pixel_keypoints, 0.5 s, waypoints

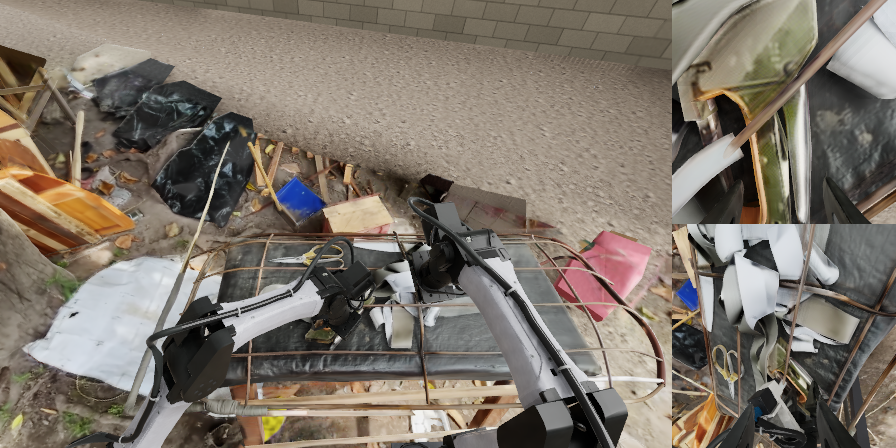R 180 131 725, -8 38 92, 16 92 -36, 39. L 13 251 847, 14 51 85, 74 51 -43, 54. Camera 830, 2 -67 -74

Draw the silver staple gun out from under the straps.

R602569500579568501585612498 L497634516515670510492640514
